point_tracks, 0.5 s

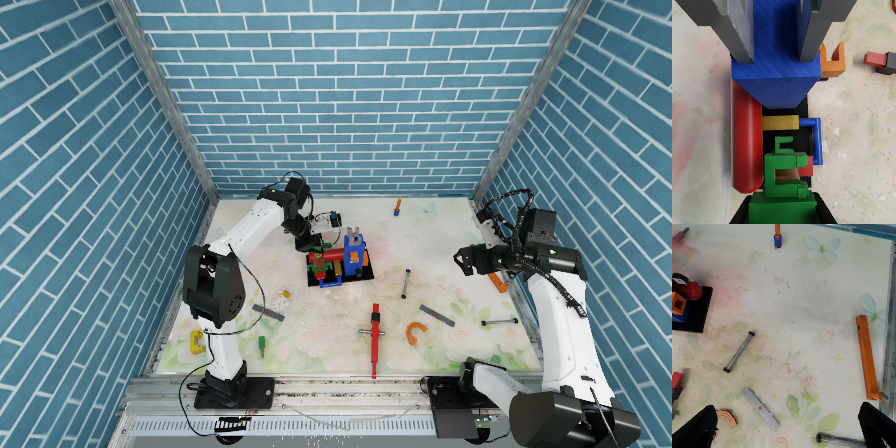R 360 80 717, -14 5 99, 97 -19 15, 94. L -48 66 842, 49 51 70, 13 76 -64, 36. Camera 861, -1 -64 -77
0: (508.8, 258.1, 0.598)
1: (454.1, 259.1, 0.709)
2: (493.2, 250.3, 0.725)
10: (297.4, 225.7, 0.757)
11: (321.3, 253.1, 0.824)
12: (319.6, 238.4, 0.860)

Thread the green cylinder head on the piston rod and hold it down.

0: (509.0, 258.1, 0.598)
1: (454.1, 259.2, 0.708)
2: (493.3, 250.3, 0.725)
10: (297.9, 229.1, 0.769)
11: (321.0, 250.8, 0.847)
12: (320.4, 245.5, 0.860)
